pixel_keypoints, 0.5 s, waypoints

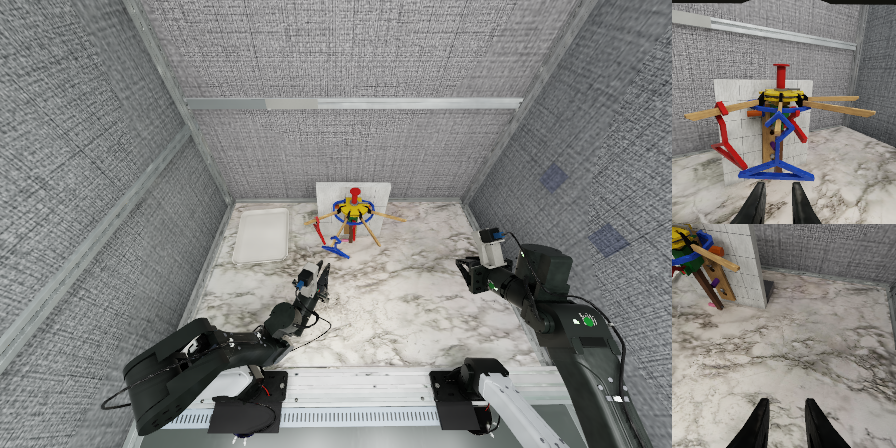R 338 100 595, -20 -24 95, 97 -18 16, 27. L -34 121 655, 42 -79 44, 90 31 -30, 20. Camera 796, 0 -64 -77

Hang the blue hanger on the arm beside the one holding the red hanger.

R669590500620559501634555499 L466628499494574504479564506
